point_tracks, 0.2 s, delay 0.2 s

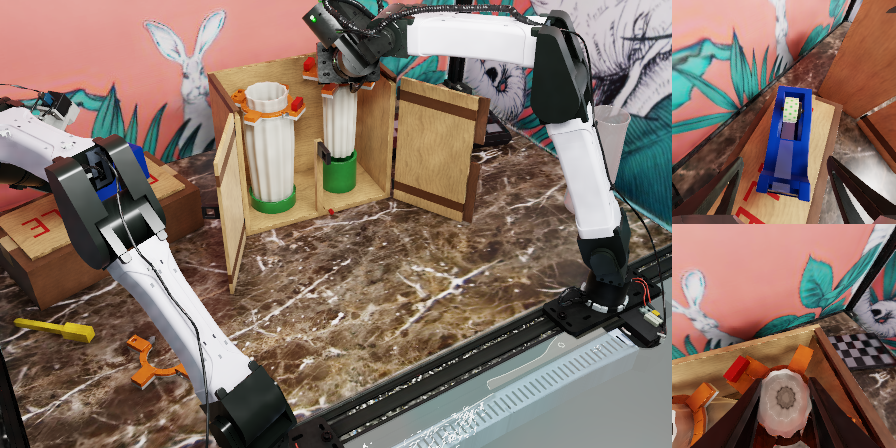R 8 -278 1222, -14 -16 98, 99 -7 13, 49. L -415 -85 1121, 29 -1 96, 93 22 -28, 92. Camera 797, 0 -78 -62
0: (351.7, 59.9, 1.105)
1: (320.8, 65.6, 1.218)
2: (359.9, 64.0, 1.227)
10: (23.2, 165.5, 1.007)
11: (106.4, 177.6, 1.106)
12: (48.5, 164.1, 1.137)

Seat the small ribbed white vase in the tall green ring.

0: (352.9, 55.8, 1.096)
1: (324.4, 63.1, 1.209)
2: (355.7, 61.8, 1.217)
10: (23.3, 165.6, 1.007)
11: (106.5, 177.7, 1.106)
12: (48.4, 164.0, 1.137)
